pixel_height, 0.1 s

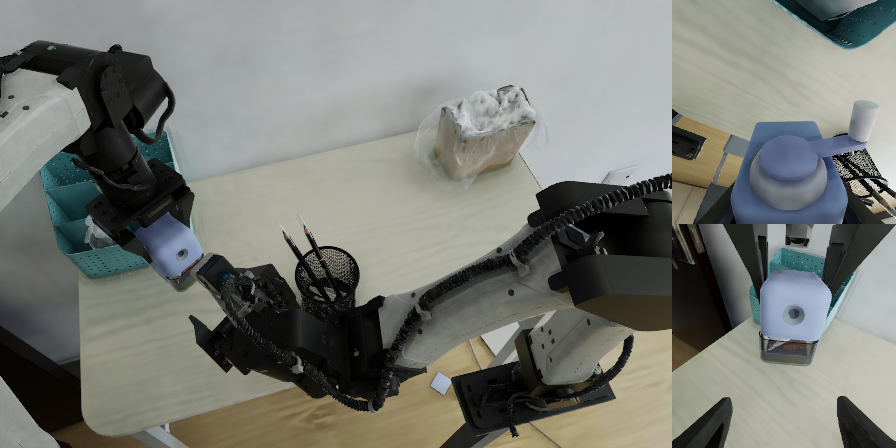R -144 594 267, -72 36 60, 62 -5 78, 76. L -220 570 338, 15 98 -15, 66 2 75, 57. Camera 740, 0 84 54, 100 0 0

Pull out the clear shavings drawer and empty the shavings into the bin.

R212287164500504508501 L164239169500501500489
